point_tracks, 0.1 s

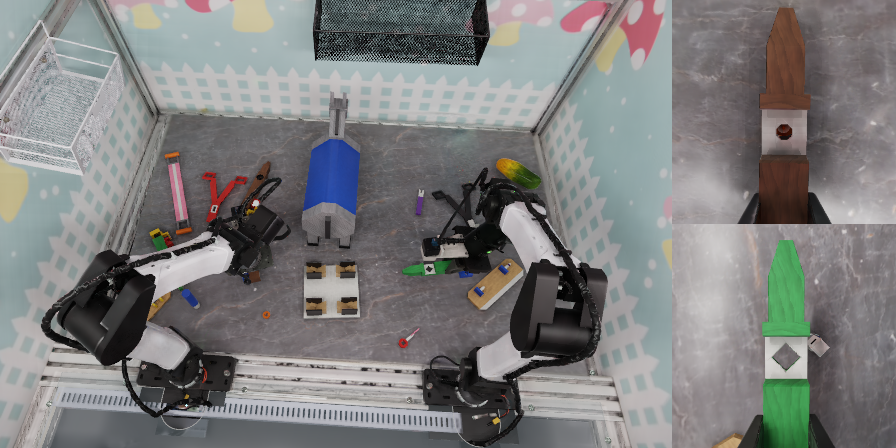R 255 93 935, -37 49 79, -11 -87 49, 24. L -203 82 989, -13 13 98, 96 -21 16, 24. Camera 944, 1 -49 -87
0: (483.3, 240.5, 0.841)
1: (451.0, 273.9, 0.925)
2: (446.3, 256.2, 0.946)
10: (246.9, 255.6, 0.871)
11: (260.0, 256.4, 0.993)
12: (241.9, 260.5, 0.986)

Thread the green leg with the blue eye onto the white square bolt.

0: (483.3, 240.5, 0.841)
1: (449.7, 269.0, 0.930)
2: (447.6, 260.9, 0.940)
10: (247.6, 256.3, 0.876)
11: (255.6, 257.9, 0.995)
12: (247.3, 259.8, 0.992)
